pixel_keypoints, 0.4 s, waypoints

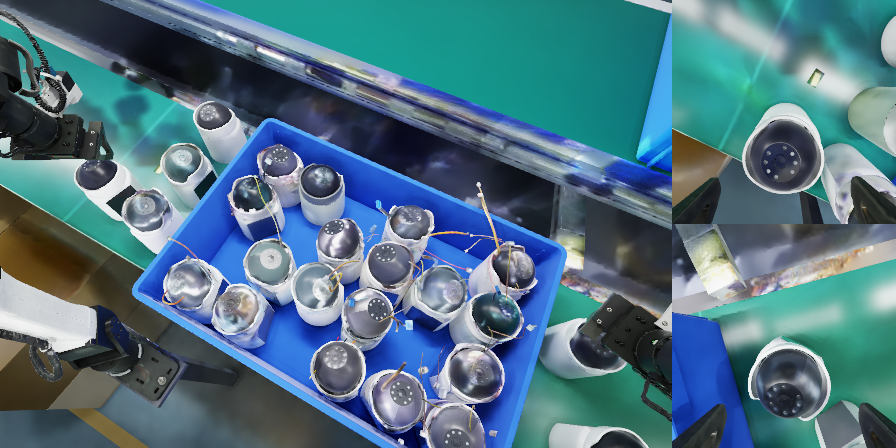R 418 169 541, 26 13 96, 73 62 -29, 94. L -463 -128 681, 0 18 98, 100 0 0, 94. Camera 735, 0 -43 -90

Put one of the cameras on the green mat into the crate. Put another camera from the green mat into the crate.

R832696516750633513824716510 L194355506277398505216399505
